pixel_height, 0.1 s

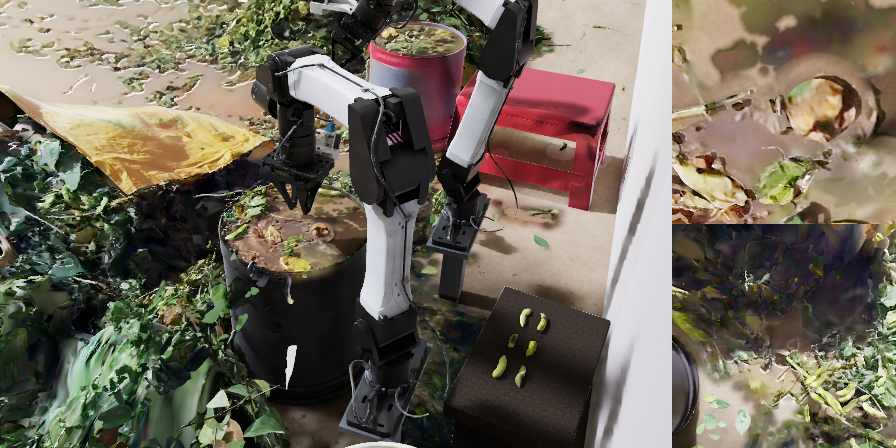R 18 544 1286, -44 88 18, 38 0 93, 94. L -62 662 942, -1 100 -1, 86 0 -52, 25. Camera 1048, 0 60 80, 100 0 0

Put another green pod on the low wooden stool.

R346055504500500500501 L253204384499515499501
